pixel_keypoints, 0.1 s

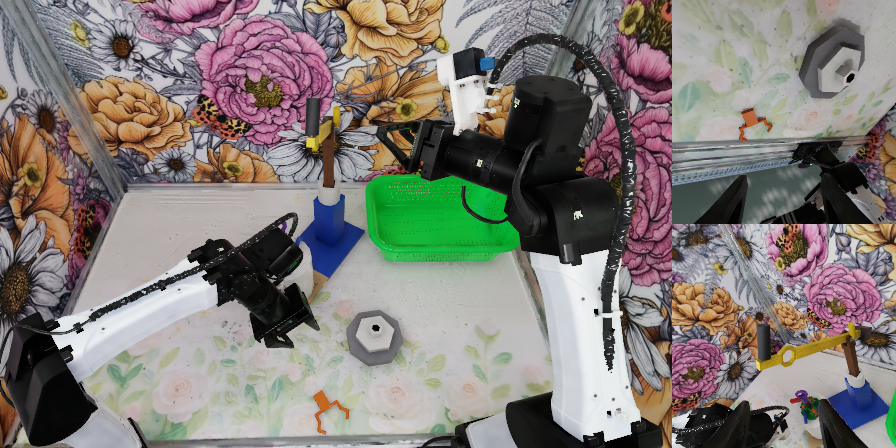R 81 -122 543, -73 -39 56, 66 -21 72, 50. L -63 203 754, 46 63 63, 83 -56 -4, 54. Camera 876, 0 -65 -76

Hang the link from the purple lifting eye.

R633391511540347516568345506 L443631529485667539449703518
